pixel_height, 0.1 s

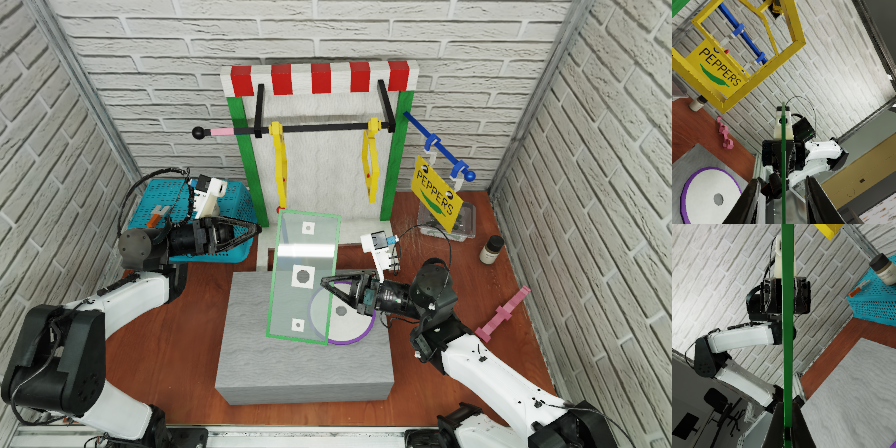R -9 601 342, -97 -6 22, 9 78 62, 4. L -154 551 425, 98 -17 6, -9 -78 -61, 30. Camera 903, 1 78 62, 100 -1 0

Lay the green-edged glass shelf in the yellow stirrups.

R329283301500502500496 L251229352501499500501
